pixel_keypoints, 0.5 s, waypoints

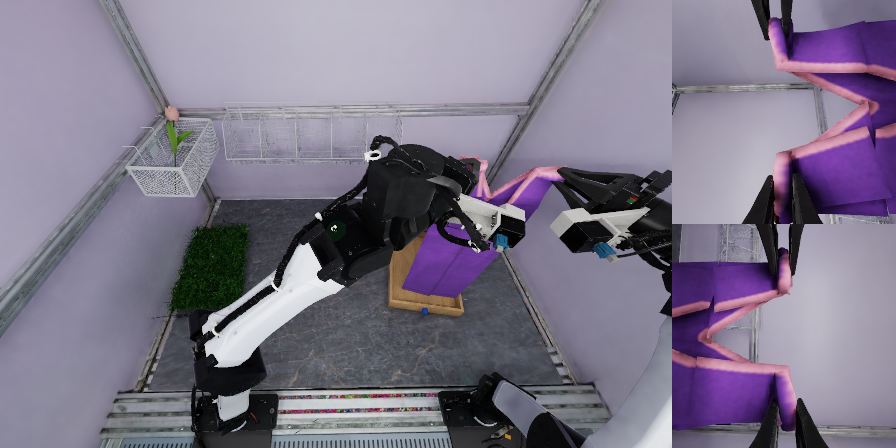R 339 -69 384, -53 -63 57, 0 -67 -74, 13. L 212 -87 403, 76 -50 41, -1 62 79, 11. Camera 790, 0 -64 -77

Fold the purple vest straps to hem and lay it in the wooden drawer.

R825507501720439489730424514 L586471498631425488637410510
